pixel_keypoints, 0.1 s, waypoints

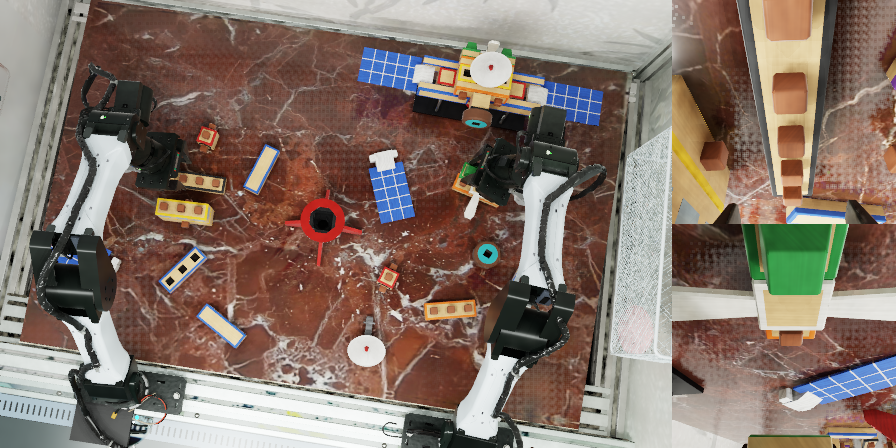R 246 -93 1304, -46 -4 89, -39 91 -16, 31. L -286 -93 1336, 34 22 91, 15 -97 18, 46. Camera 1361, 0 -17 -98

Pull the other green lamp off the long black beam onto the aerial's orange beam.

R675424509633418507629433511 L311396500351397500344453499
